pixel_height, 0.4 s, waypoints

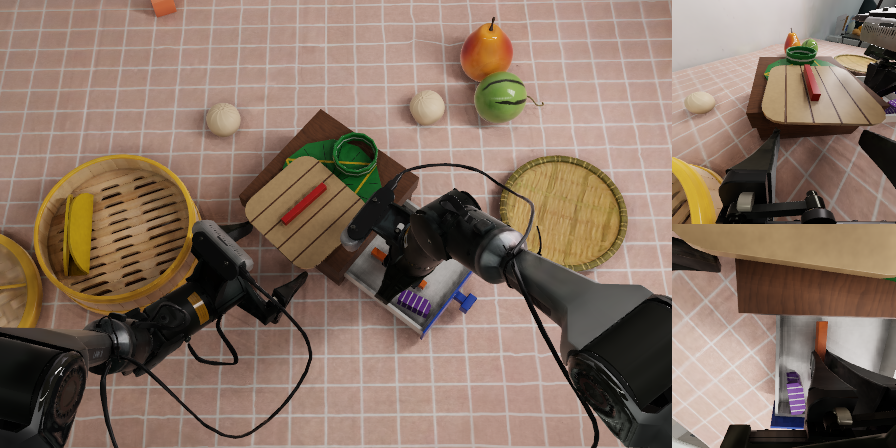R 74 907 306, -14 98 10, 60 0 80, 9. L -101 882 317, 63 43 64, 71 0 -70, 99. Camera 941, -2 93 38, 100 2 0

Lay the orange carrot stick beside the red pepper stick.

R413260109500530503495 L272254060500500500501
